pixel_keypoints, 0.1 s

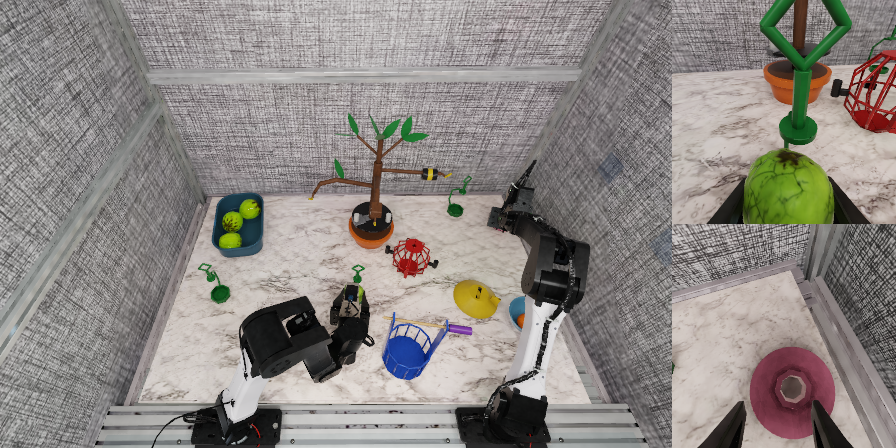R 558 -16 1100, 25 -5 97, 94 25 -23, 49. L 49 195 905, 16 -63 76, 99 11 -12, 51. Camera 887, -1 -64 -77

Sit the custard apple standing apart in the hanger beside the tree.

R670494505654487505678500497 L515653517532603516510596516
